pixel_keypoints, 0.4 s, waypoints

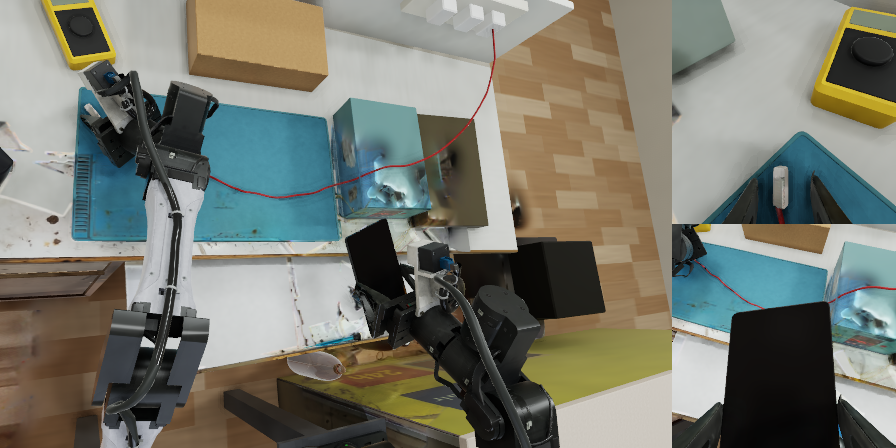R 70 83 674, -54 -51 66, 83 -25 49, 78. L -371 -172 722, -83 -44 35, 56 -68 47, 35. Camera 782, 46 -18 -87

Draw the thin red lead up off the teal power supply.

R518596523462530551495525520 L312427336287348374240380354
